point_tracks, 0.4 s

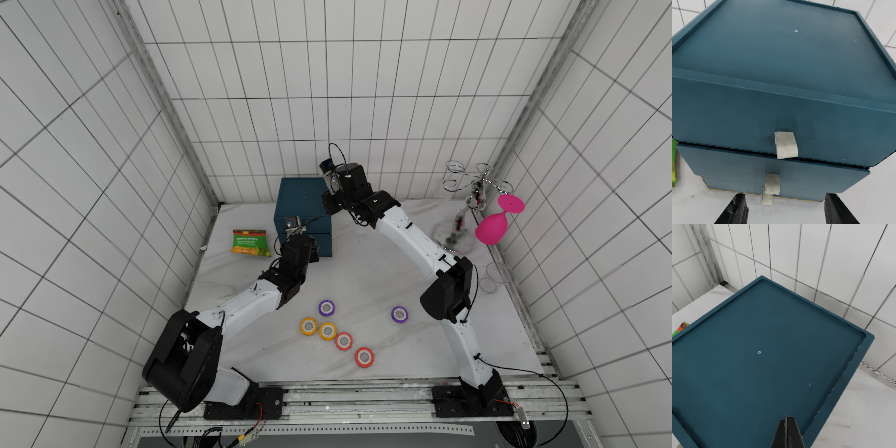R -32 -91 857, -52 -20 83, 79 -47 39, 0. L -102 48 856, 1 -45 89, 98 -16 -9, 47. Camera 875, -1 -64 -76
0: (347.3, 200.0, 0.758)
1: (323.3, 196.4, 0.853)
2: (328.5, 193.6, 0.861)
10: (298.1, 261.4, 0.748)
11: (313.8, 237.8, 0.852)
12: (292.9, 241.0, 0.859)

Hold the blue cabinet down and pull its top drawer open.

0: (343.7, 211.0, 0.777)
1: (319.6, 205.5, 0.870)
2: (324.6, 202.6, 0.878)
10: (298.6, 250.3, 0.777)
11: (313.7, 228.7, 0.881)
12: (293.7, 231.9, 0.887)
